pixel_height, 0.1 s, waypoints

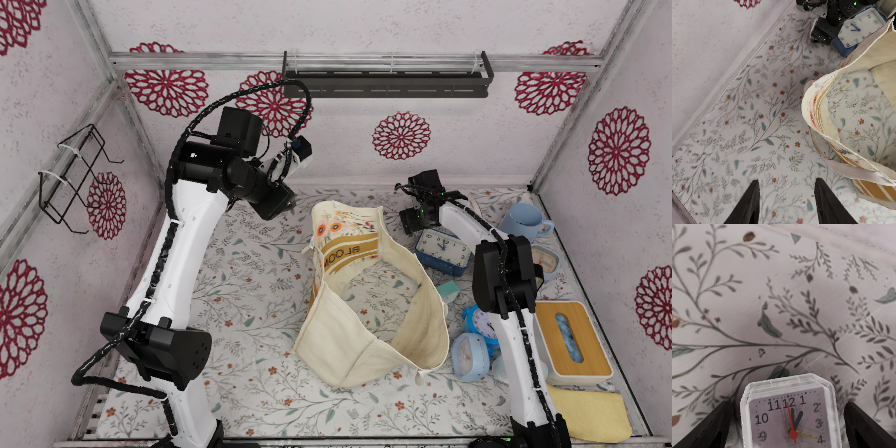R 249 870 735, 4 85 53, 96 -17 21, 82. L -100 557 529, 35 80 49, 64 18 -75, 41. Camera 891, 0 77 64, 100 0 0

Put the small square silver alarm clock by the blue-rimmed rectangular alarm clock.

R422219040499500499501 L283198334501500501501
